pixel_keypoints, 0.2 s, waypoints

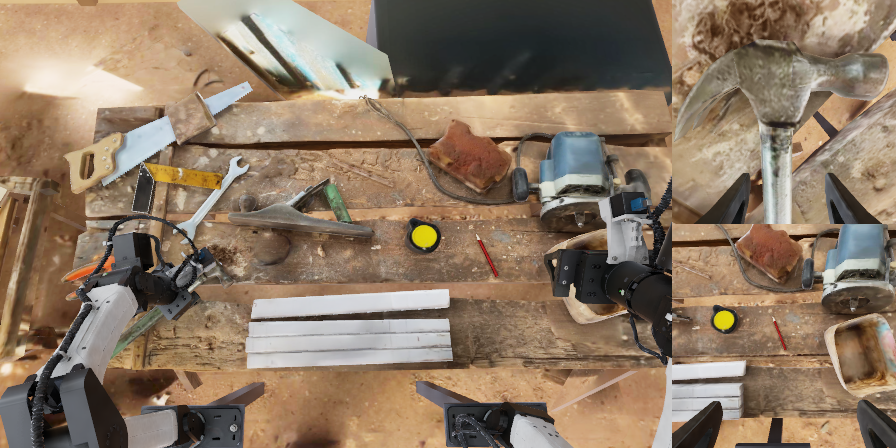R 371 55 613, -1 -21 98, 100 1 1, 94. L -325 148 896, 16 18 97, 68 69 -24, 55. Camera 924, 0 -28 -96

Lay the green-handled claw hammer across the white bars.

L321597503358605509349588497
